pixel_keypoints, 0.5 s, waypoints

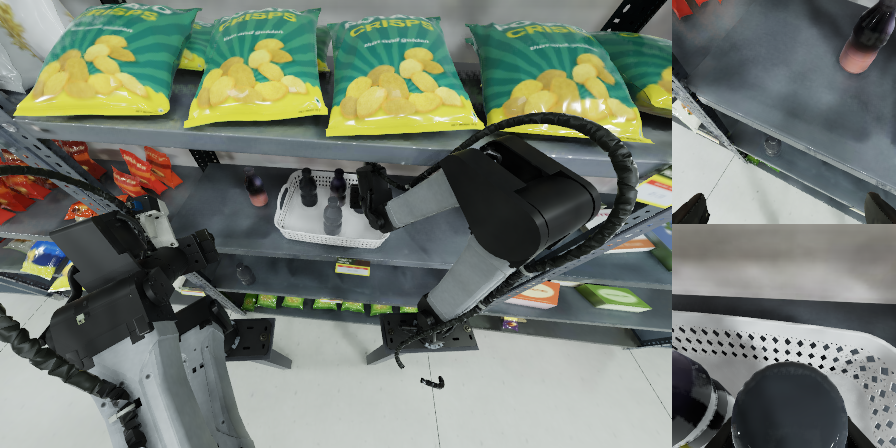R 87 -107 678, -4 -40 92, 100 1 5, 55. L -308 44 450, -26 -22 94, 93 -32 19, 86. Camera 561, 2 -59 -81

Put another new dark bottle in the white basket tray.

R535467516526448516536449508 L324568500381518500325545500
